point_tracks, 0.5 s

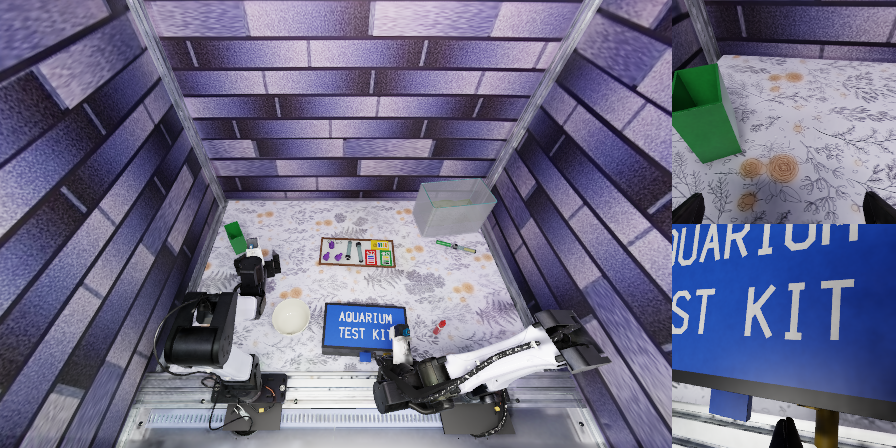R 133 378 749, -29 11 95, 94 20 27, 0. L -264 107 937, -18 -49 86, 98 -10 14, 94. Camera 886, 0 -65 -76
0: (407.7, 379.6, 0.635)
1: (380.8, 360.6, 0.747)
2: (387.3, 361.1, 0.752)
10: (256.8, 278.0, 0.834)
11: (276.2, 253.2, 0.945)
12: (242.2, 257.1, 0.928)

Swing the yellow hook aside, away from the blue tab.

0: (413.1, 380.4, 0.645)
1: (385.8, 362.6, 0.756)
2: (392.2, 363.0, 0.761)
